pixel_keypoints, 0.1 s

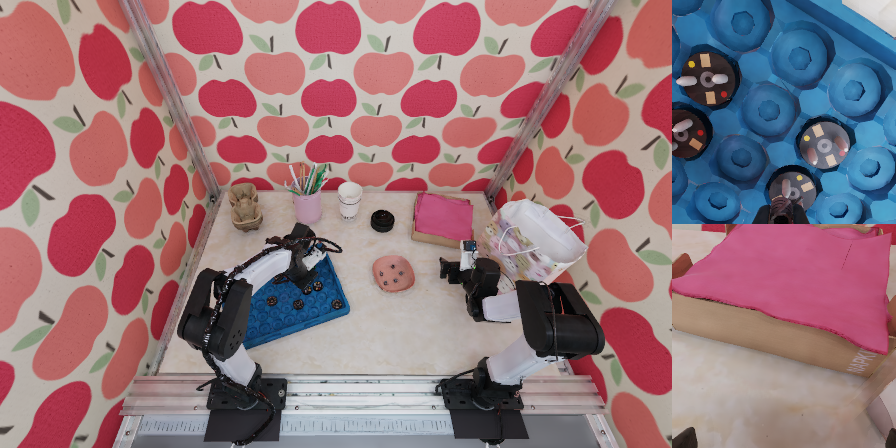R 402 118 956, 2 -43 90, 100 -4 -4, 93. L -98 182 909, 14 48 87, 76 50 -41, 11. Camera 875, 0 -63 -78

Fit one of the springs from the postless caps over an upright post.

R634586500 L459568500472590502467584498
